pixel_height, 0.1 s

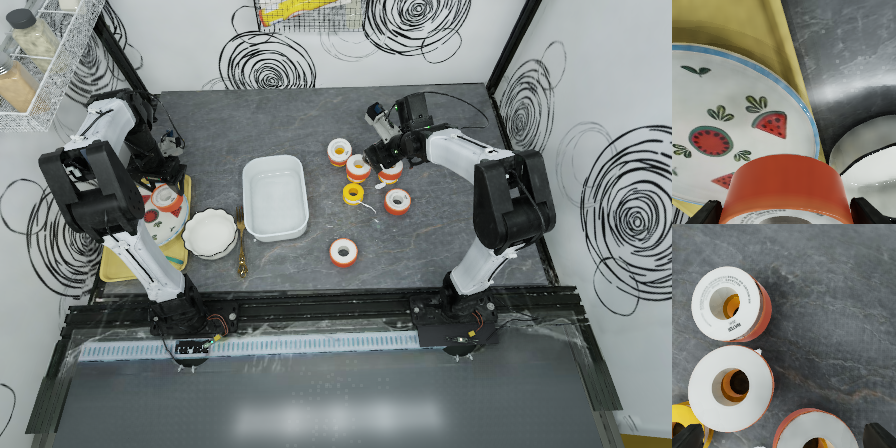R 113 730 598, -39 77 50, 78 -1 63, 90. L -425 736 479, -2 99 -17, 99 0 -14, 70. Camera 841, 0 89 46, 100 0 0

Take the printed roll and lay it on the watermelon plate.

R390156088480499495501 L163198067500521504459
